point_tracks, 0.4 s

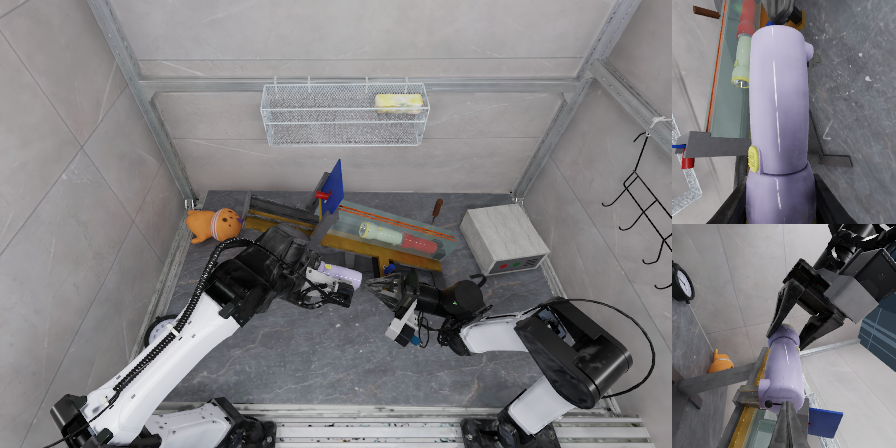R 70 128 721, -96 -25 -9, 24 -69 -68, 0. L -48 94 712, 34 0 94, -27 96 9, 44. Camera 896, 0 -63 -77
0: (423.5, 298.6, 0.731)
1: (368.0, 287.7, 0.728)
2: (370.9, 282.3, 0.714)
10: (284.9, 278.1, 0.599)
11: (308.7, 284.3, 0.715)
12: (316.8, 255.1, 0.709)

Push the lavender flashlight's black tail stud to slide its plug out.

0: (422.1, 297.8, 0.731)
1: (366.7, 285.8, 0.729)
2: (369.7, 280.4, 0.716)
10: (284.9, 278.2, 0.599)
11: (311.5, 274.3, 0.713)
12: (314.0, 265.2, 0.711)
